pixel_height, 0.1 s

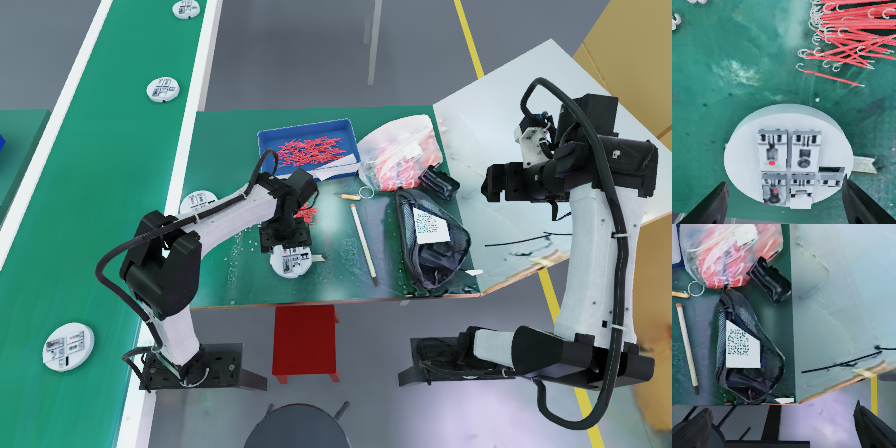R 325 557 365, -2 89 45, 100 1 2, 92. L -128 805 352, -1 100 -3, 98 2 18, 73. Camera 855, -1 89 46, 100 1 0

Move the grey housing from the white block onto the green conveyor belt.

R510188299500500500500 L289245057502500500501
